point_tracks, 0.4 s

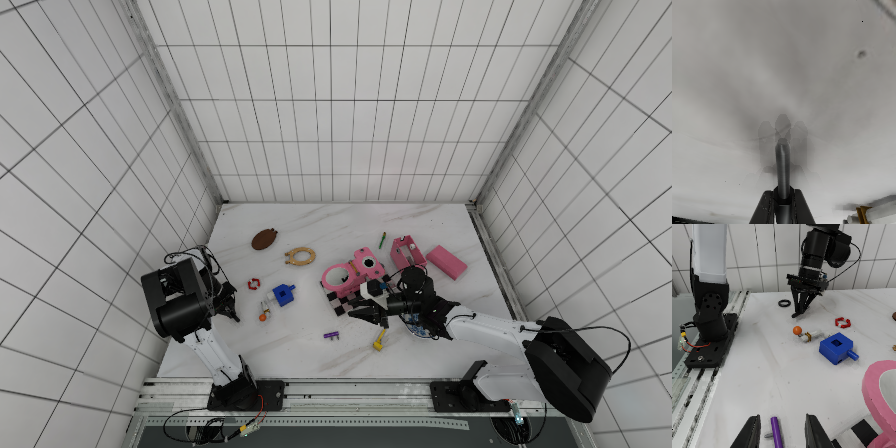R 46 229 735, -97 16 19, 1 -73 68, 29. L -340 289 879, 27 78 57, 65 -58 49, 11. Camera 882, 0 -64 -76
0: (397.6, 303.9, 0.713)
1: (353.1, 317.3, 0.718)
2: (352.6, 300.2, 0.752)
10: (211.6, 289.4, 0.811)
11: (235.2, 309.5, 0.887)
12: (227.1, 316.7, 0.872)

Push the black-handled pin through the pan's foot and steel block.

0: (372.1, 298.6, 0.708)
1: (326.9, 305.3, 0.727)
2: (330.8, 290.7, 0.764)
10: (217.1, 282.4, 0.759)
11: (242.8, 299.3, 0.846)
12: (238.1, 304.5, 0.839)
